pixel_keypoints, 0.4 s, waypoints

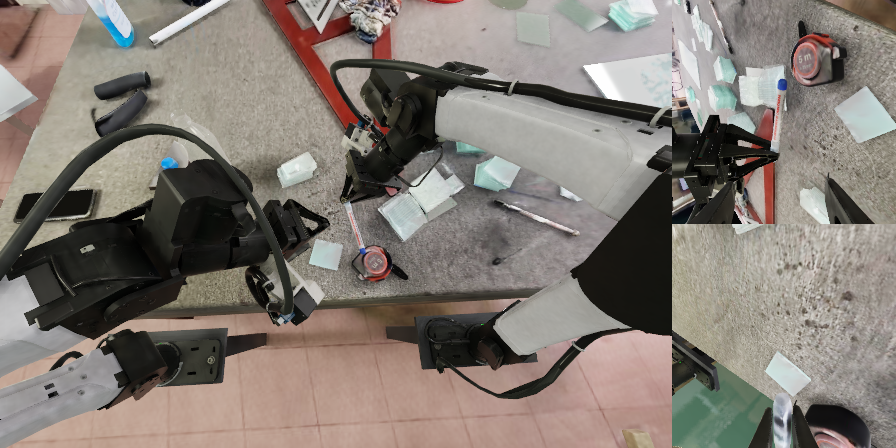R 23 -50 506, -52 48 71, 82 3 57, 12. L -37 17 410, 68 -5 73, -59 57 58, 56. Camera 557, 2 -36 -93

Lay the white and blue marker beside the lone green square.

R549393471501456474509457464 L439525588489535560517508564
